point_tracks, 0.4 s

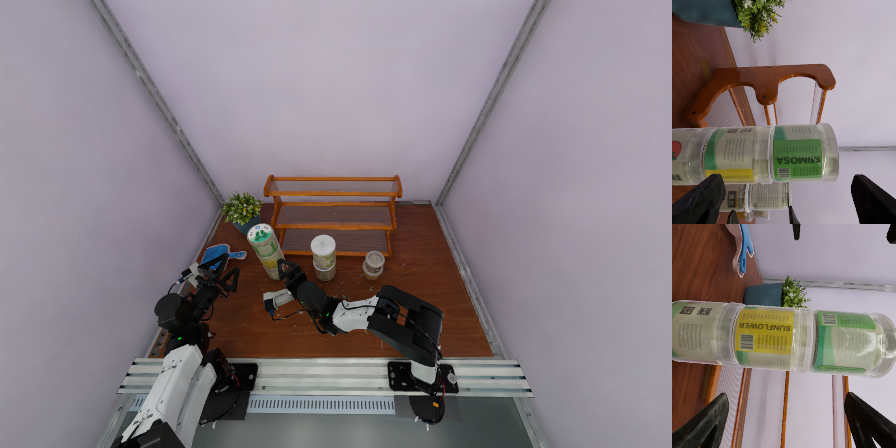R -172 153 701, -66 -51 56, -11 -67 -74, 90. L -338 130 668, 35 -73 59, -1 -63 -78, 89. Camera 780, -2 -64 -77
0: (305.3, 294.2, 0.634)
1: (289.2, 277.2, 0.741)
2: (279.8, 260.6, 0.660)
10: (203.5, 299.7, 0.597)
11: (223.2, 255.7, 0.625)
12: (237.0, 272.1, 0.710)

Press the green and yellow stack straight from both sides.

0: (307.3, 289.7, 0.621)
1: (291.2, 270.5, 0.727)
2: (283.5, 253.4, 0.643)
10: (202.4, 299.7, 0.600)
11: (220.7, 255.2, 0.631)
12: (235.3, 272.4, 0.715)
